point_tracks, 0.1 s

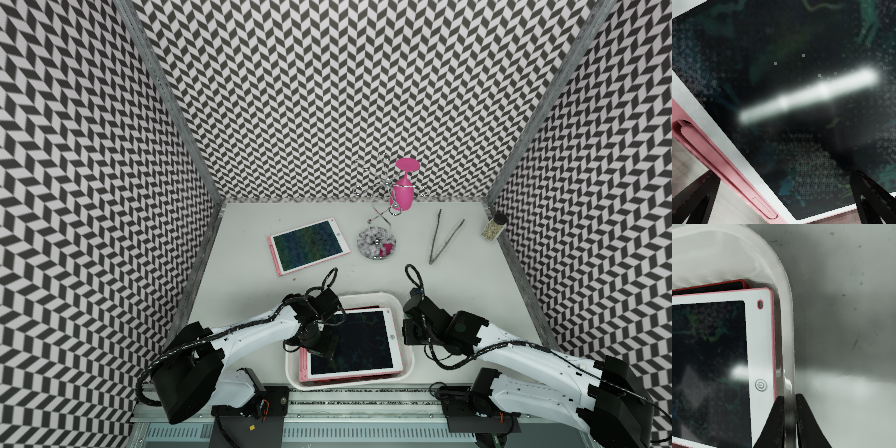R 205 308 823, -24 31 92, 97 8 23, 8. L -60 355 822, 8 66 74, 95 18 -27, 91. Camera 910, -1 -63 -78
0: (429.6, 332.2, 0.713)
1: (402.6, 330.7, 0.820)
2: (411.4, 330.7, 0.826)
10: (308.6, 331.3, 0.732)
11: (333.3, 353.1, 0.807)
12: (297.4, 341.6, 0.836)

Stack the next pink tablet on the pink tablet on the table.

0: (430.7, 332.9, 0.718)
1: (406.8, 331.6, 0.828)
2: (413.3, 331.8, 0.831)
10: (311.2, 330.5, 0.729)
11: (338.4, 352.5, 0.799)
12: (302.8, 341.3, 0.835)
